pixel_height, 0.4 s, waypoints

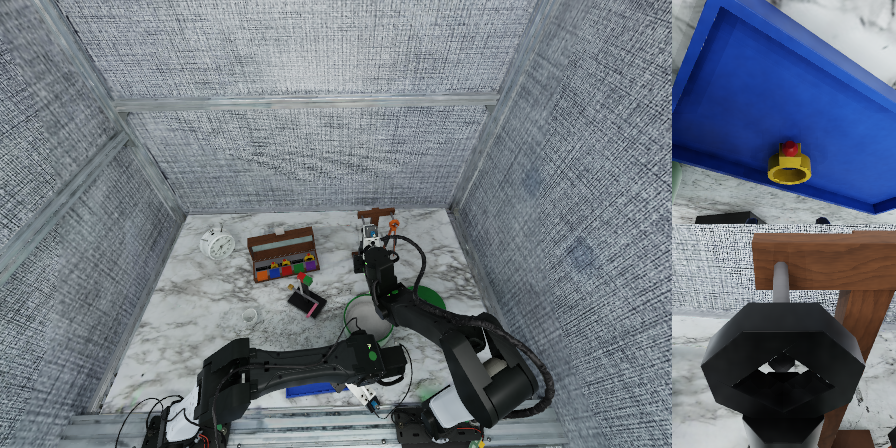R 82 666 495, -12 29 95, 99 -1 13, 20. L -5 782 192, -23 93 29, -76 1 -65, 26. Camera 846, -1 76 66, 100 1 0

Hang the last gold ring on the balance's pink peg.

R365244179500500500480 L336364064499501501501
